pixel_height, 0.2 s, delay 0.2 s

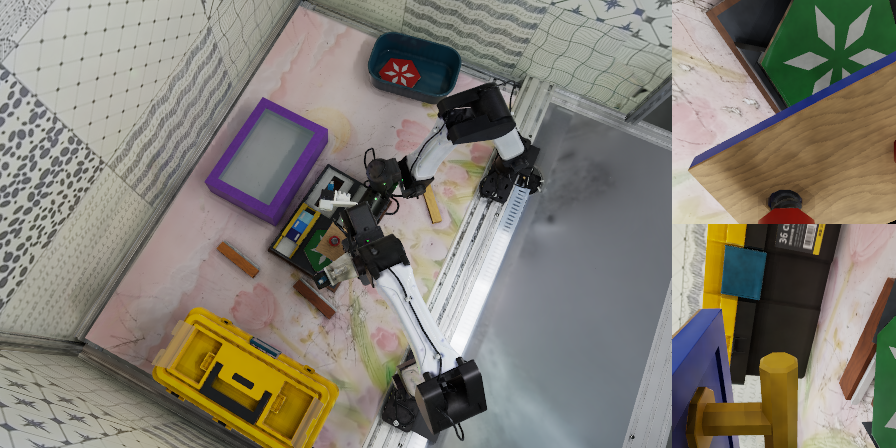R 20 1082 299, -54 13 -83, -11 97 22, 11. L 52 1026 258, -10 97 24, -45 -26 85, 22. Camera 1189, 0 95 31, 100 0 0

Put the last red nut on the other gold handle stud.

R345246106500500500489 L360257162489605526494
